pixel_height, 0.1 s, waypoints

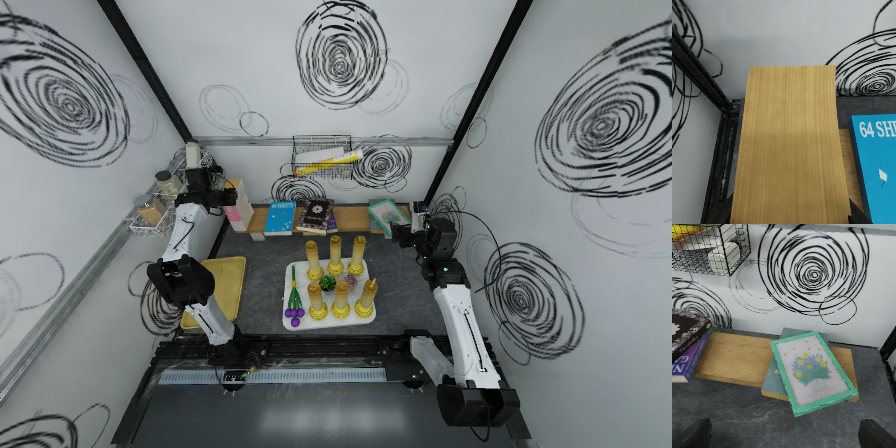R 236 538 447, -17 33 93, 98 0 18, 90. L -440 588 629, -6 63 77, 100 4 4, 52. Camera 885, 0 78 63, 100 0 0

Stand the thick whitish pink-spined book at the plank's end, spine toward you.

R405222347500500500501 L230196284502501501485
